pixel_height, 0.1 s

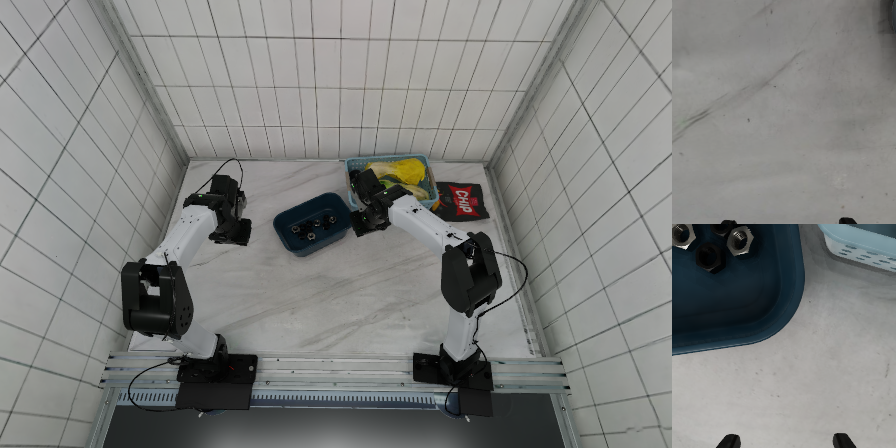R 79 862 554, -17 93 33, 93 5 36, 42. L -275 859 510, 3 97 24, 100 0 -9, 41. Camera 992, 0 84 55, 100 0 0

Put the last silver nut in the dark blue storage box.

R396233138491519493501 L239239132500500500501
